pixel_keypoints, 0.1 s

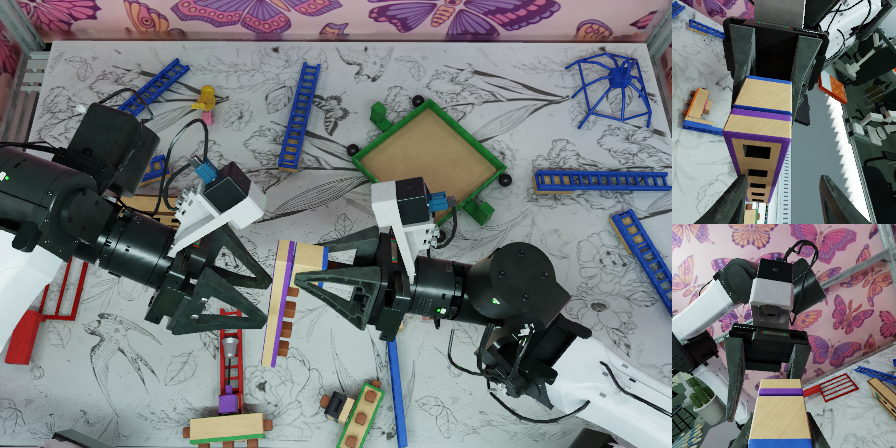R -25 41 558, -98 -17 -9, 4 -64 77, 31. L -76 70 560, 86 41 29, 2 54 -84, 54. Camera 866, 0 -40 -92

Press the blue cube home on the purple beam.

R595593492472572510474550467 L321522510438634513445546506
